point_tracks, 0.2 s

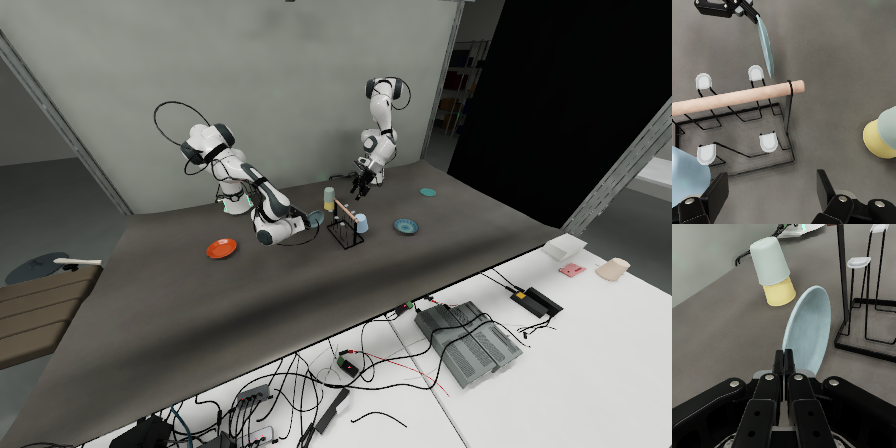R -161 -29 1166, 35 -24 91, 84 50 -19, 4. L 104 -160 1226, -50 76 42, -30 -61 74, 78. Camera 828, 0 -78 -62
0: (295.1, 223.9, 1.057)
1: (304.8, 217.6, 1.169)
2: (308.4, 219.8, 1.164)
10: (365.7, 178.5, 1.176)
11: (351.0, 191.9, 1.262)
12: (357.2, 200.6, 1.190)

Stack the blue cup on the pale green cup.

0: (295.1, 223.8, 1.057)
1: (305.1, 217.8, 1.168)
2: (308.1, 219.6, 1.164)
10: (374.4, 184.5, 1.107)
11: (358.7, 199.9, 1.188)
12: (368.4, 208.9, 1.118)
